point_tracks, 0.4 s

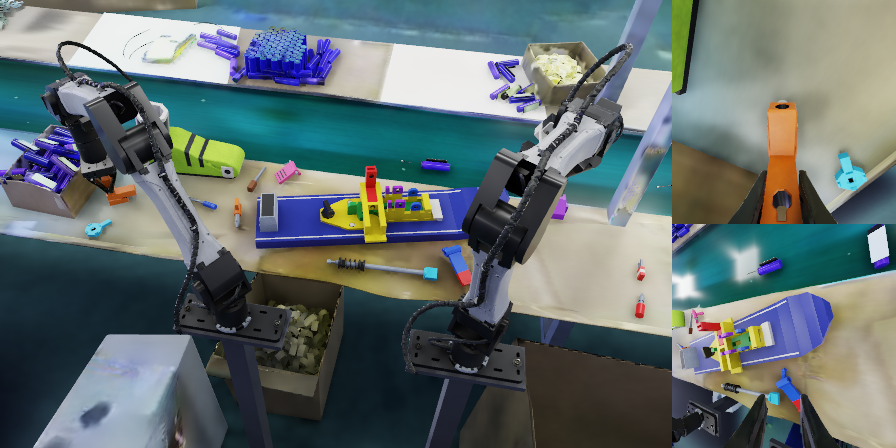R 335 -81 1123, -34 18 92, 86 45 23, 29. L -500 -86 1312, 1 67 75, 33 70 -63, 26. Camera 970, 0 -67 -74
0: (557.8, 163.4, 1.013)
1: (503.7, 175.0, 1.118)
2: (524.2, 187.0, 1.129)
10: (90.6, 142.8, 1.222)
11: (109.1, 191.6, 1.298)
12: (107.2, 177.9, 1.326)

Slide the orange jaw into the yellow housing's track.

0: (557.9, 163.5, 1.013)
1: (503.7, 175.1, 1.118)
2: (524.2, 187.1, 1.129)
10: (90.6, 142.8, 1.222)
11: (108.6, 187.7, 1.306)
12: (107.8, 181.7, 1.318)
